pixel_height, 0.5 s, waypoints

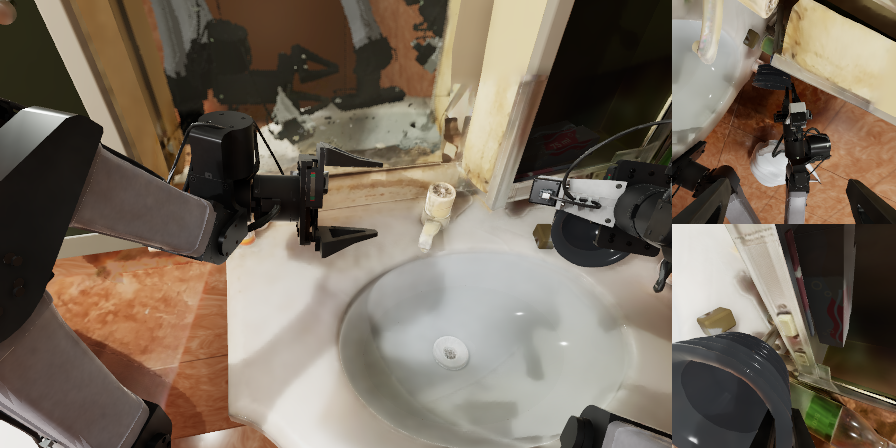R 359 388 392, 22 58 78, 14 -81 56, 11. L 41 370 372, 99 11 9, 5 -85 52, 85. Camera 543, 0 74 67, 100 0 0

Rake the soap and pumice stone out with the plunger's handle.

R611246126488509506489 L369199174500500500501
